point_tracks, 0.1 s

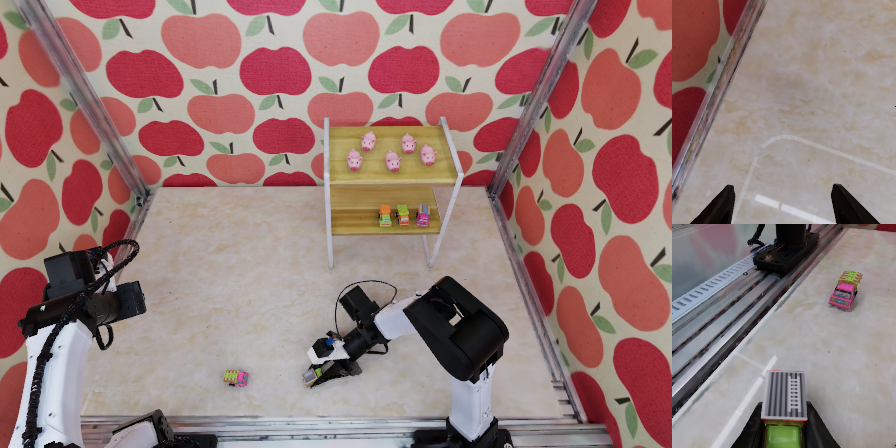R -45 342 832, -77 63 5, -49 -64 59, 27. L -452 167 782, -18 12 98, 94 -27 21, 69. Camera 890, 0 -63 -78
0: (357.5, 342.2, 0.826)
1: (321.2, 384.2, 0.818)
2: (311.7, 365.6, 0.846)
10: (97.9, 308.5, 0.664)
11: (145.3, 295.7, 0.791)
12: (101.0, 309.1, 0.772)

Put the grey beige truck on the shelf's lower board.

0: (362.8, 339.3, 0.792)
1: (319.2, 373.8, 0.798)
2: (313.4, 355.0, 0.824)
10: (97.9, 308.5, 0.664)
11: (145.5, 295.8, 0.791)
12: (101.1, 309.1, 0.772)
